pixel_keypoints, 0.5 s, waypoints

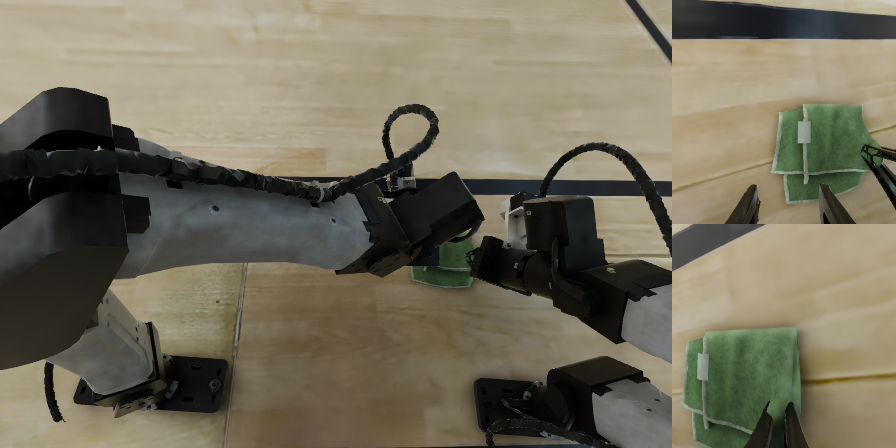R 236 59 590, -23 -4 97, 92 33 23, 9. L 116 27 551, 32 2 95, 95 -1 -32, 41. Camera 562, 4 -48 -88

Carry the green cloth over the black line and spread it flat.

R691566497632541498642547495 L561528500590524502554524499
